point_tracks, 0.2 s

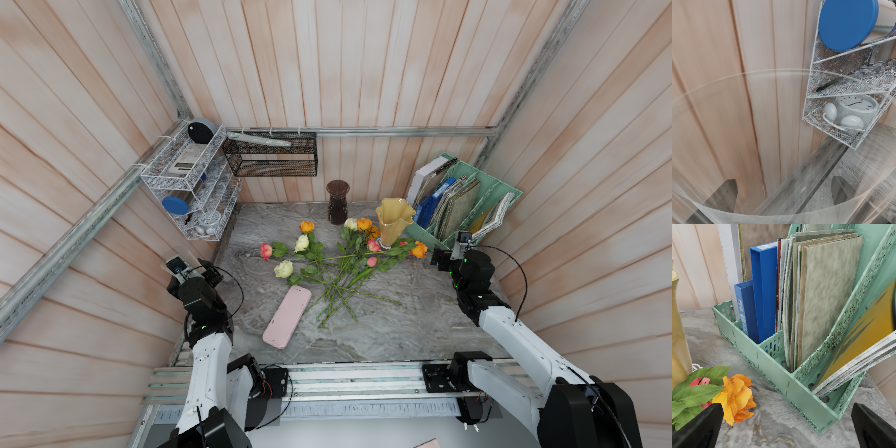R 391 81 740, 19 -51 84, 98 6 -18, 92. L -440 135 644, -71 -46 53, 70 -55 46, 69. Camera 798, 0 -64 -77
0: (460.9, 272.1, 0.639)
1: (432.9, 246.3, 0.750)
2: (468.3, 249.1, 0.730)
10: (204.1, 294.8, 0.581)
11: (202.9, 259.9, 0.665)
12: (172.6, 279.3, 0.624)

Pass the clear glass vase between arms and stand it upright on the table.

0: (468.0, 271.0, 0.602)
1: (430.5, 249.9, 0.713)
2: (465.2, 246.7, 0.708)
10: (201.1, 292.3, 0.553)
11: (210.0, 254.2, 0.641)
12: (182.4, 265.5, 0.617)
